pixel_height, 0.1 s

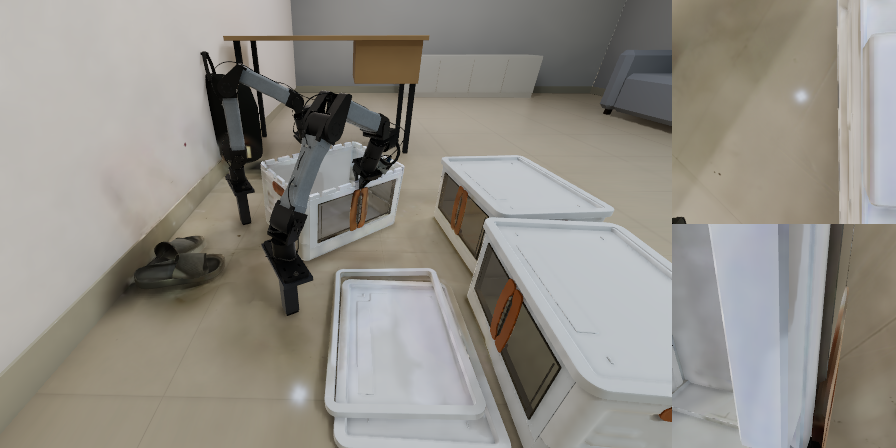R 89 467 1053, -25 92 29, 55 38 -75, 19. L -116 432 1352, 13 89 44, 55 30 -78, 92. Camera 728, 0 52 86, 100 0 0

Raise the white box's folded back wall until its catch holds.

R363186259496503498497 L308155277500499507500
